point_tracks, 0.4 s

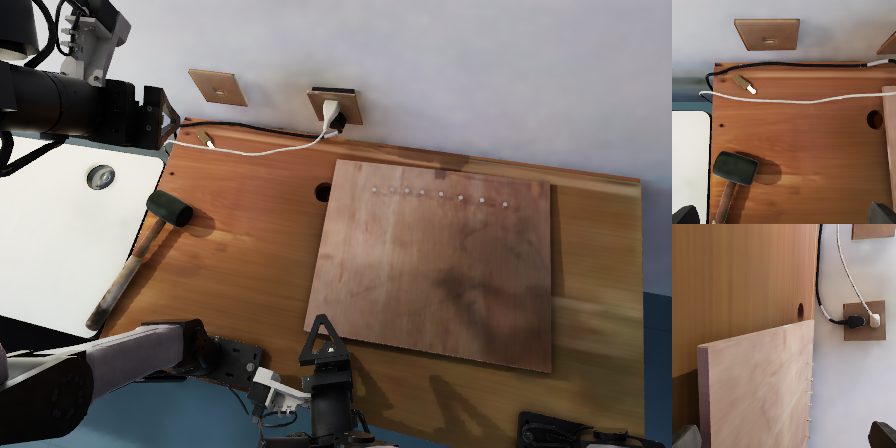R -18 175 623, -11 -76 64, -7 -64 -77, 92. L -250 -136 508, 19 -17 97, 97 17 -16, 92. Camera 712, -11 -33 -94
0: (332.0, 420.1, 0.546)
1: (327.2, 351.5, 0.666)
2: (320.7, 320.6, 0.580)
10: (57.0, 104.7, 0.391)
11: (178.9, 121.6, 0.499)
12: (99.5, 110.7, 0.516)

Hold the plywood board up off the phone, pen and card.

0: (332.1, 416.2, 0.559)
1: (327.3, 349.9, 0.679)
2: (321.0, 319.3, 0.594)
